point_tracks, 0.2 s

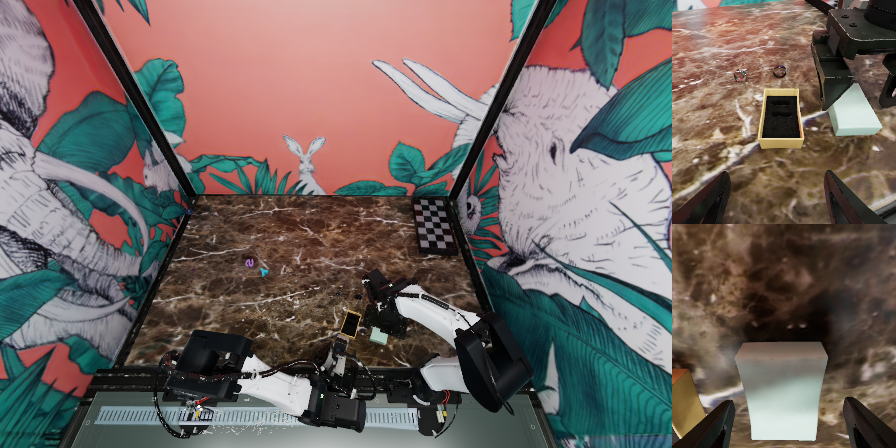R 142 322 837, 0 65 76, 95 23 -19, 75. L 16 356 773, 29 -38 88, 94 26 -19, 70. Camera 874, 1 -64 -77
0: (388.1, 313.5, 0.745)
1: (367.1, 324.3, 0.846)
2: (397.8, 333.8, 0.828)
10: (328.6, 388.0, 0.668)
11: (357.0, 355.1, 0.765)
12: (327.0, 343.9, 0.782)

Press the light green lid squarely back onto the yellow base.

0: (387.1, 313.3, 0.752)
1: (366.0, 323.5, 0.854)
2: (396.7, 333.3, 0.835)
10: (328.6, 388.0, 0.668)
11: (356.9, 355.1, 0.765)
12: (326.9, 343.9, 0.782)
